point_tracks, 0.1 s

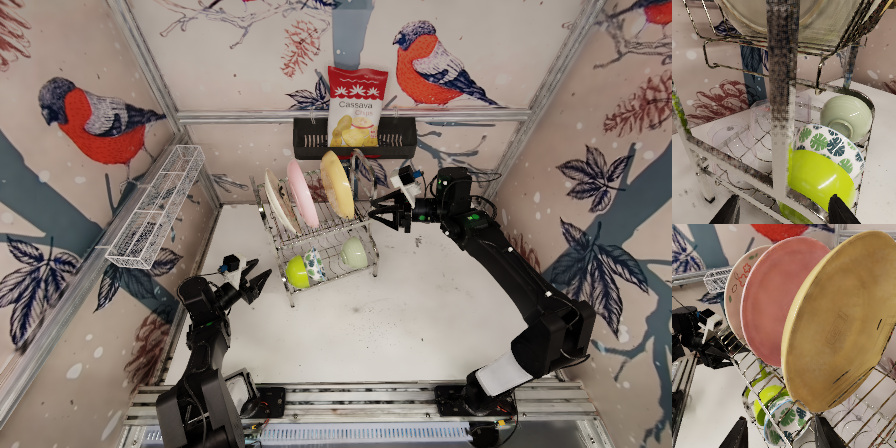R 98 -37 699, -96 -4 26, 23 -65 72, 37. L -213 124 793, 62 -54 56, 78 47 -42, 51. Camera 898, -1 -64 -77
0: (425.4, 210.6, 0.668)
1: (373.7, 216.3, 0.679)
2: (376.5, 202.2, 0.720)
10: (225.1, 296.9, 0.726)
11: (269.5, 274.5, 0.778)
12: (252.7, 261.2, 0.808)

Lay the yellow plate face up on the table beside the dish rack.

0: (422.4, 207.1, 0.668)
1: (370.7, 213.5, 0.676)
2: (373.2, 199.7, 0.717)
10: (224.6, 296.2, 0.724)
11: (269.2, 274.1, 0.777)
12: (252.6, 260.5, 0.806)
